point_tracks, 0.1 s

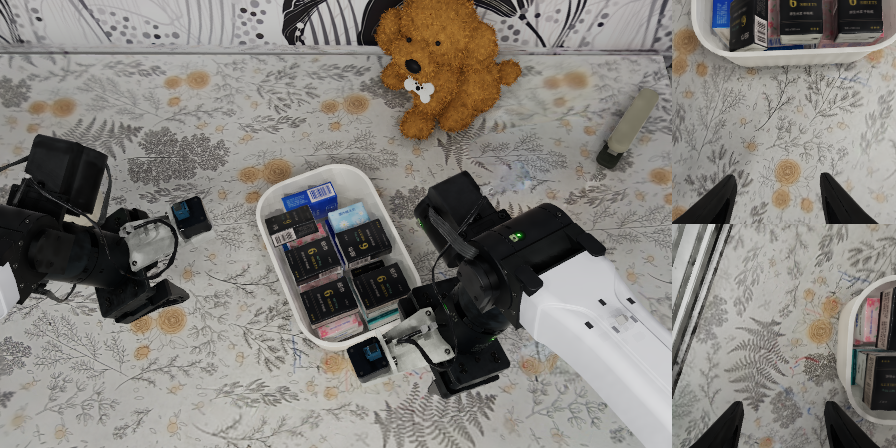R 96 147 673, -27 54 80, -37 -82 43, 59. L -193 58 731, 44 20 87, 37 84 -39, 60. Camera 808, -1 -44 -90
0: (475.5, 312.5, 0.578)
1: (442.1, 395.5, 0.656)
2: (410.0, 328.0, 0.690)
10: (89.1, 257.2, 0.626)
11: (179.6, 304.1, 0.715)
12: (161.0, 244.4, 0.746)

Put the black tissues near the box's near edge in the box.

0: (480.4, 332.8, 0.575)
1: (444.6, 411.6, 0.655)
2: (413.0, 342.3, 0.688)
10: (89.2, 257.1, 0.626)
11: (179.7, 304.4, 0.715)
12: (160.9, 244.1, 0.746)
